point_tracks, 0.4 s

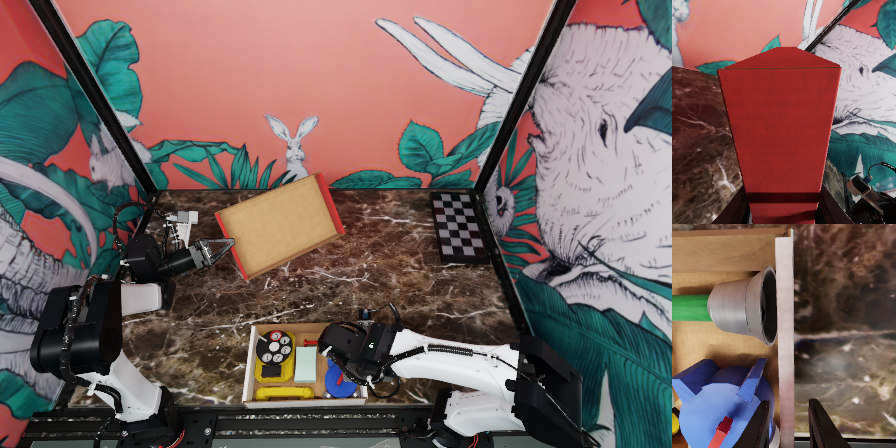R 64 327 785, 0 42 91, 100 -2 1, 26. L -266 45 848, 87 -37 33, 36 2 -93, 43. Camera 870, 0 -64 -77
0: (368.4, 363.3, 0.676)
1: (353.8, 365.8, 0.785)
2: (373.5, 365.3, 0.786)
10: (180.4, 261.5, 0.809)
11: (230.4, 242.9, 0.819)
12: (228.6, 241.2, 0.878)

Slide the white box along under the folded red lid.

0: (367.6, 363.1, 0.678)
1: (353.7, 365.6, 0.787)
2: (372.0, 365.4, 0.787)
10: (180.4, 261.5, 0.809)
11: (229.8, 242.3, 0.839)
12: (229.2, 241.8, 0.858)
